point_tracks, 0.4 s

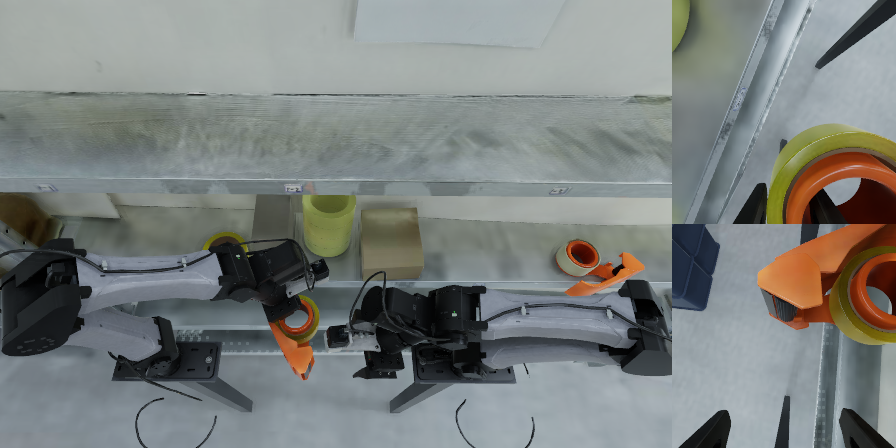R 36 246 740, -58 51 64, -13 -83 54, 75. L -94 165 835, 29 37 88, 41 78 -47, 30. Camera 869, 2 -51 -86
0: (398.3, 332.6, 0.663)
1: (359.3, 379.6, 0.714)
2: (351.3, 328.8, 0.765)
10: (266.8, 288.4, 0.729)
11: (296.2, 311.3, 0.823)
12: (287.9, 290.9, 0.846)

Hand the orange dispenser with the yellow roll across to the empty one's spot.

0: (384.8, 332.4, 0.649)
1: (340.6, 378.3, 0.697)
2: (333.5, 325.7, 0.744)
10: (270.6, 287.2, 0.728)
11: (297.7, 303.3, 0.829)
12: (294.4, 295.1, 0.838)
